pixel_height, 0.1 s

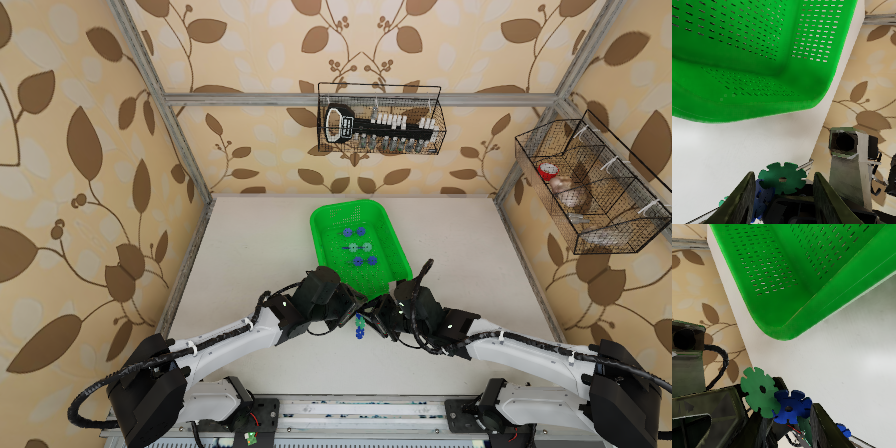R 69 744 318, -71 60 37, 50 80 -33, 31. L 57 732 339, 71 61 35, 52 -79 33, 43. Camera 882, 0 77 64, 100 0 0

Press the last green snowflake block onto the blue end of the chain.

R366316135499500499489 L358304148500499502499
